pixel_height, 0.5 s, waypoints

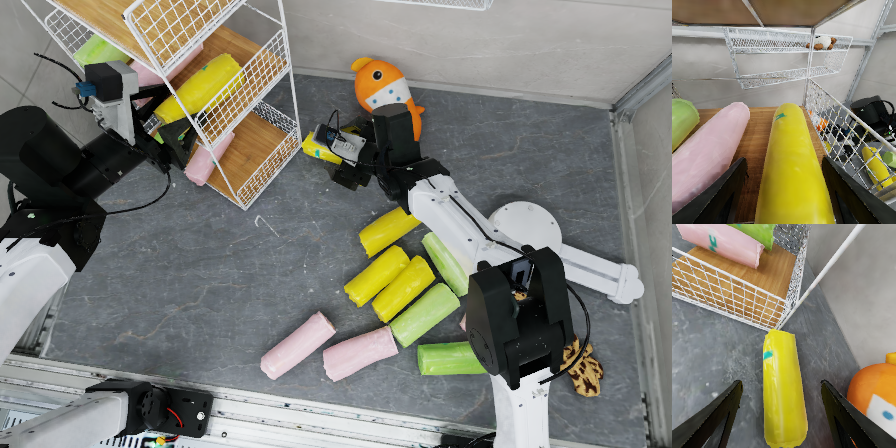R 3 659 380, -60 60 53, 40 -35 85, 79. L -224 441 328, 61 14 78, 79 0 -62, 73. Camera 723, 0 95 32, 100 0 0

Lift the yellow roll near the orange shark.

R342152033498506500501 L181105282500500500501
